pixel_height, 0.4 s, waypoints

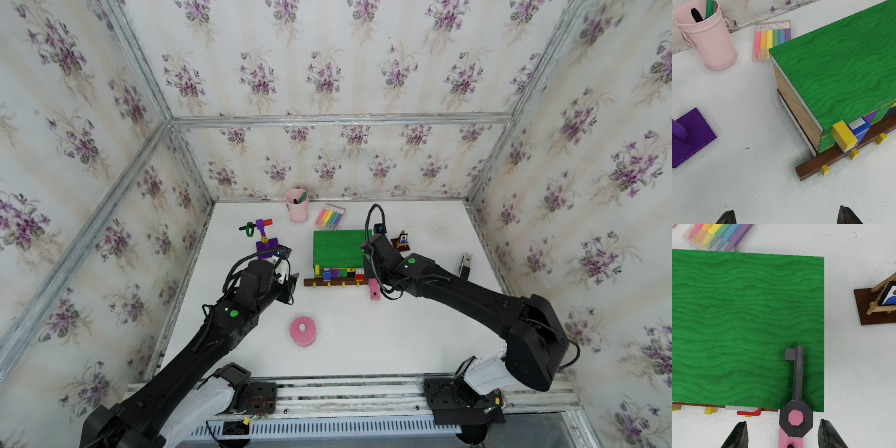R 124 716 454, -7 73 68, 100 1 10, 43. L -137 698 399, 29 55 78, 92 7 -39, 55. Camera 884, 0 77 64, 100 0 0

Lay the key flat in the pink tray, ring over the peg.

R377261160499501497501 L286276178493502496501
